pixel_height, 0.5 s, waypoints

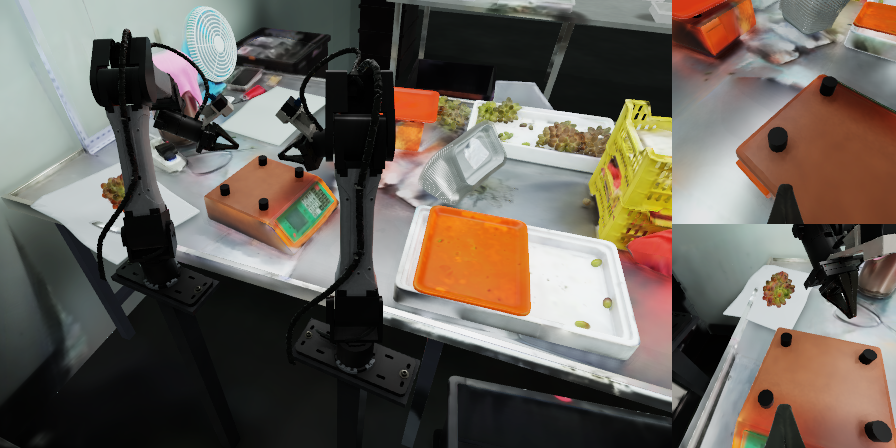R -118 502 803, -88 42 20, 23 1 97, 0. L -270 572 966, 85 51 14, 18 -3 -98, 0. Camera 731, 0 66 75, 100 0 0

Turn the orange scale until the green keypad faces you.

R331160127497506494500 L192189135497501526500
